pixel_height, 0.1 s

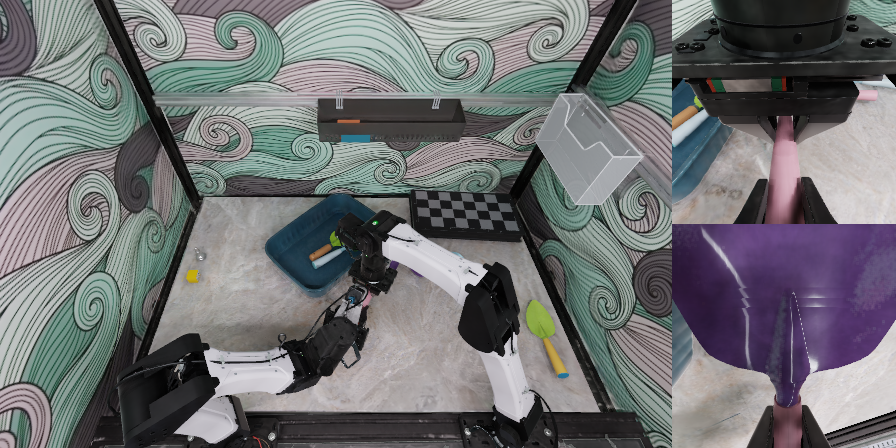R 84 760 423, 1 100 -1, 87 -1 -50, 20. L 55 752 372, 46 37 81, 87 0 -49, 25. Camera 884, 0 76 65, 100 0 0

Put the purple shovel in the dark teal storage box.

R370291123500500501525 L360309128499501502475
